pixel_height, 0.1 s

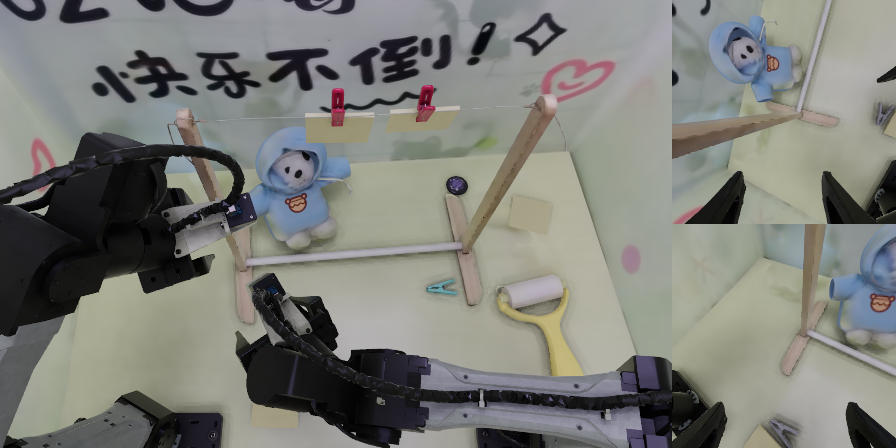R -93 657 152, -54 60 59, 79 12 60, 84. L -170 544 232, 24 86 44, 32 36 -88, 57. Camera 872, 0 91 41, 100 0 0

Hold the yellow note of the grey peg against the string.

R274349172463510485499 L180244290500489535501
